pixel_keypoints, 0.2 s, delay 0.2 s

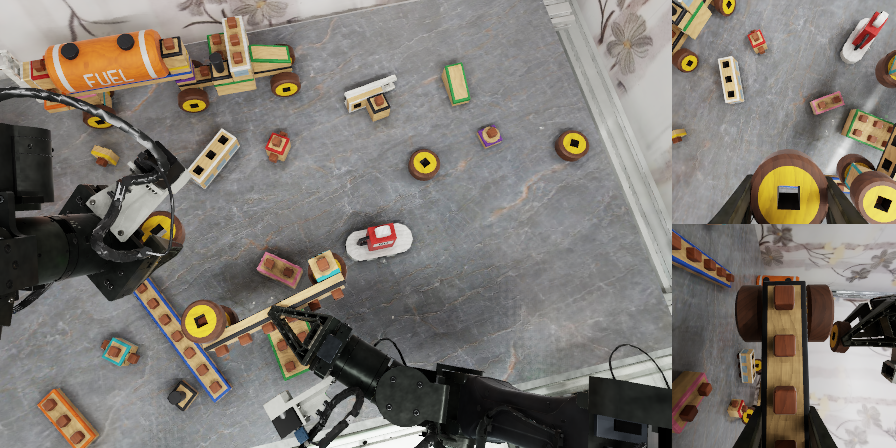R -67 117 599, -85 -48 22, -9 -27 -96, 31. L -203 12 540, 31 -7 95, 70 69 -18, 51. Camera 759, 0 -27 -96

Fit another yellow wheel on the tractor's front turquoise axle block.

R525758464453651436450650484 L268555415373562429360526419
